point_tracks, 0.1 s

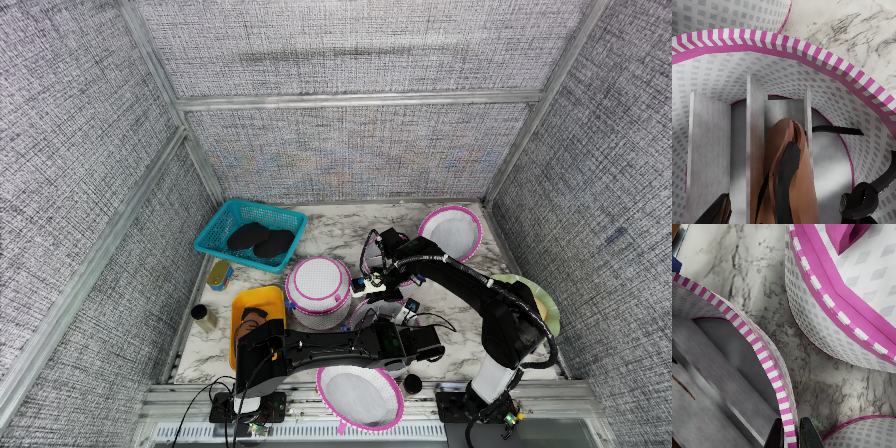R 102 223 826, -48 68 56, -31 -72 62, 7. L 163 309 771, 22 16 96, 87 42 -27, 61. Camera 903, -2 -64 -77
0: (394.7, 275.9, 0.759)
1: (372.3, 303.2, 0.818)
2: (368.8, 295.1, 0.834)
10: (394.3, 346.9, 0.655)
11: (408.9, 343.4, 0.760)
12: (381.7, 327.9, 0.782)

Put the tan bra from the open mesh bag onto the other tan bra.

0: (394.2, 275.5, 0.761)
1: (371.4, 301.7, 0.822)
2: (368.8, 295.7, 0.834)
10: (394.3, 347.1, 0.657)
11: (401.1, 340.0, 0.767)
12: (388.1, 332.5, 0.777)
